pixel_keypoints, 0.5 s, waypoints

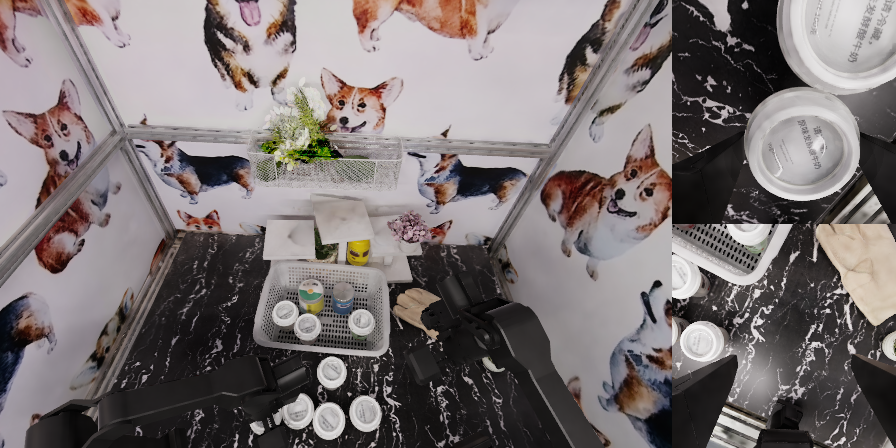R 211 265 655, -12 50 86, 92 -27 29, 82. L -160 431 724, -3 69 73, 45 66 -60, 73. Camera 893, 3 -69 -72

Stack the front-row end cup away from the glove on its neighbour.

R631678500581710499624679501 L421763500435815504424758497
